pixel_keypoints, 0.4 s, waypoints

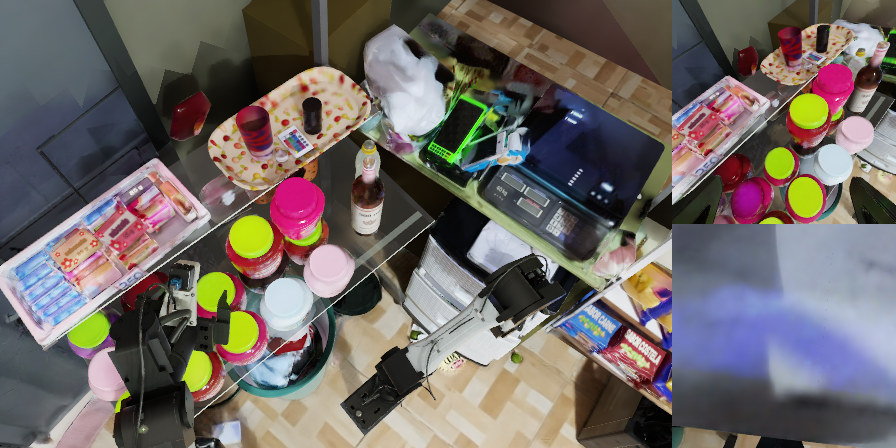R 452 216 1348, 36 -2 93, 87 36 -33, 0. L -225 111 818, 5 -55 83, 99 16 4, 92. Camera 1231, 0 -45 -89

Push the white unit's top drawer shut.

R669629501667611501675616501 L337688501396612501324595500
